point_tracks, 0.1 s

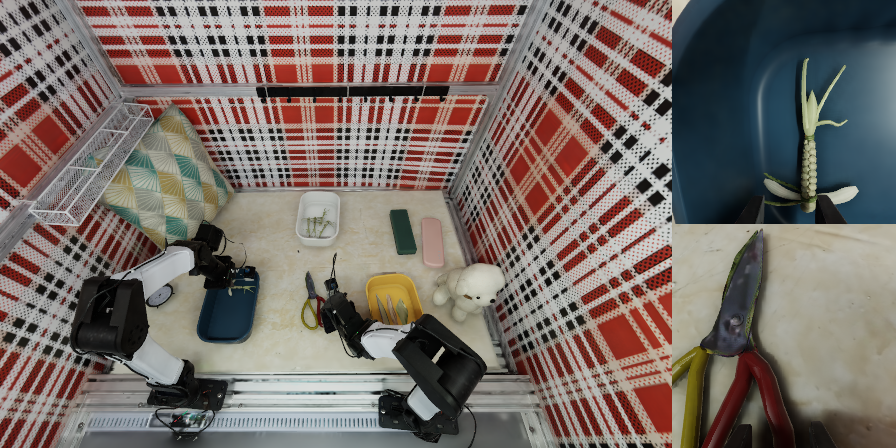R -20 263 899, -34 -8 94, 91 -26 31, 28. L -343 186 928, 16 48 86, -3 88 -48, 25. Camera 892, 0 -61 -79
0: (343.7, 322.1, 0.787)
1: (322.7, 309.7, 0.891)
2: (336.6, 304.3, 0.906)
10: (211.5, 268.2, 0.824)
11: (229.7, 287.6, 0.917)
12: (232.6, 274.2, 0.939)

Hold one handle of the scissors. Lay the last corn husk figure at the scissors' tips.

0: (343.7, 322.6, 0.790)
1: (323.0, 310.7, 0.896)
2: (337.0, 305.4, 0.911)
10: (212.7, 270.9, 0.832)
11: (229.9, 291.4, 0.922)
12: (233.0, 278.1, 0.945)
